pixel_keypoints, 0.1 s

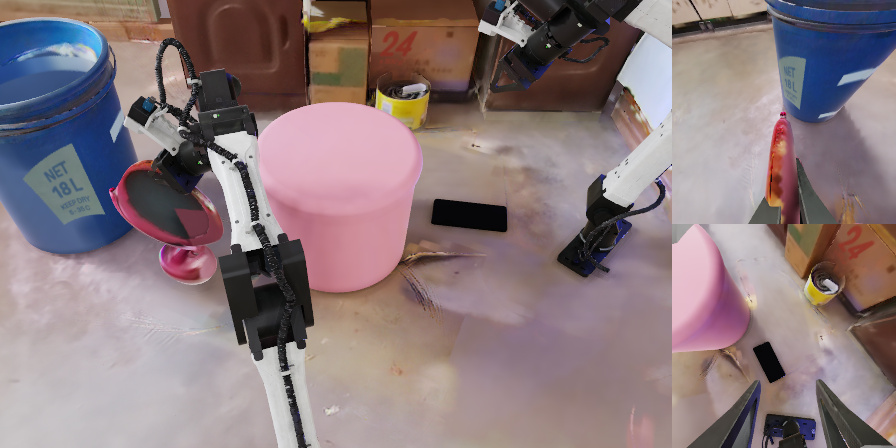R 308 -269 996, -39 28 87, 60 -64 48, 58. L -297 -82 889, -81 22 54, 27 -68 68, 10. Camera 865, 0 -68 -73

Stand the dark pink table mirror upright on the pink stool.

R721218488661288490679255489 L368378461318399458311412466
